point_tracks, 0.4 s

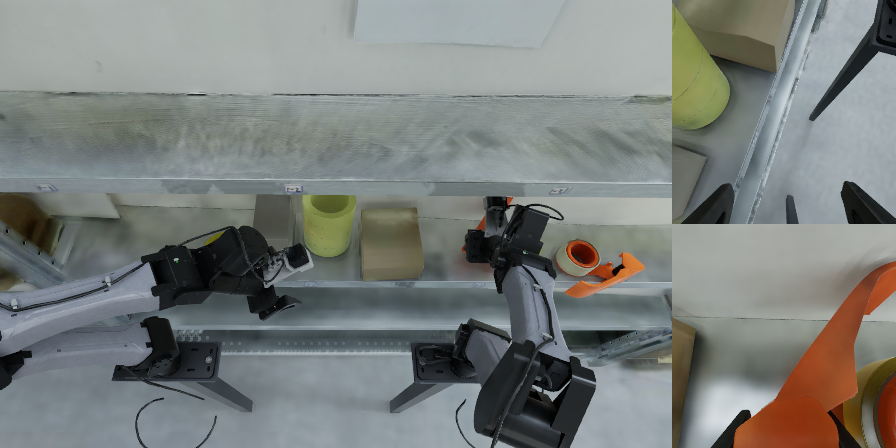R 324 34 883, 0 -18 98, 100 3 1, 47. L -91 122 771, 62 21 76, 31 82 -48, 75. Camera 869, 2 -51 -86
0: (501.0, 252.4, 0.765)
1: (464.1, 238.6, 0.883)
2: (493.5, 239.4, 0.883)
10: (241.7, 279.1, 0.680)
11: (296.5, 307.6, 0.748)
12: (284.3, 264.6, 0.793)

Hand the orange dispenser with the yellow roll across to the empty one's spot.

0: (501.9, 252.8, 0.782)
1: (477.5, 239.1, 0.900)
2: (486.9, 240.1, 0.900)
10: (241.7, 279.2, 0.680)
11: (296.5, 307.8, 0.748)
12: (284.2, 264.5, 0.794)
